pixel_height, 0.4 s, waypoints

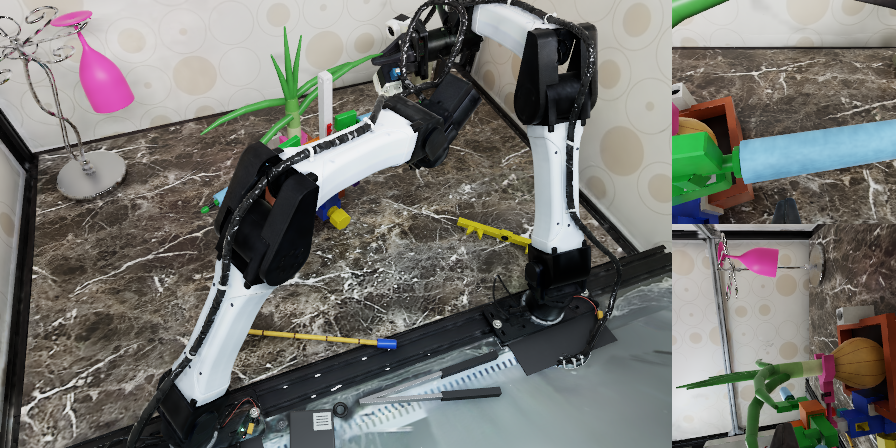R 82 485 792, -97 18 -18, 17 98 4, 0. L 78 532 639, -30 51 81, 94 1 34, 0. Camera 730, 0 78 62, 100 0 0

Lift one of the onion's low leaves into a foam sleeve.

R378062243499499500500 L376125198501500499500
